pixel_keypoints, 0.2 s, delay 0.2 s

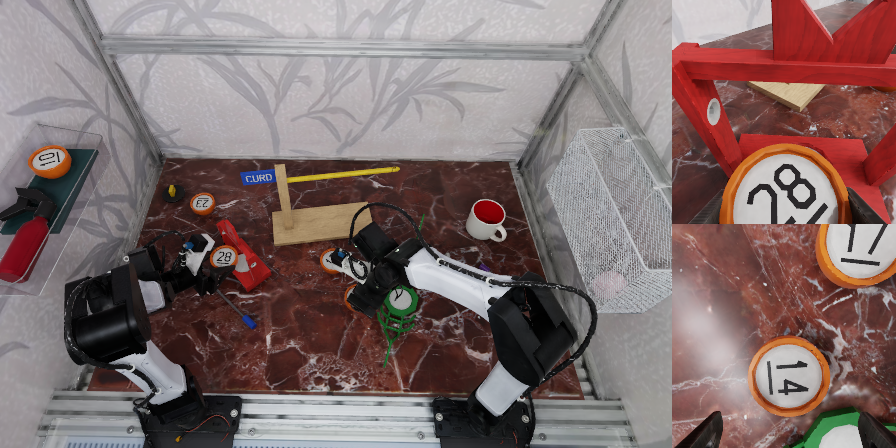R 67 162 945, -27 41 87, 53 -70 49, 87. L -284 90 999, 66 -33 67, 70 58 -40, 68. Camera 945, 1 -57 -82

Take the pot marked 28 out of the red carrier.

R547580500516631498540574502 L330612459388603452375567454
